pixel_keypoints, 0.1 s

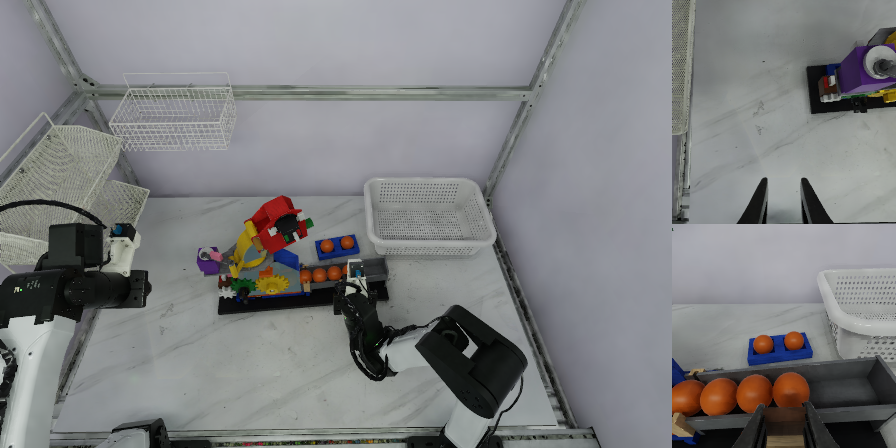R 35 135 912, -11 -58 81, 99 -6 9, 25. L -379 125 706, -2 16 99, 100 -1 2, 21. Camera 891, 1 -65 -76

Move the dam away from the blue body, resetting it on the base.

R522641506511586507519585505 L268598500316596500297596500
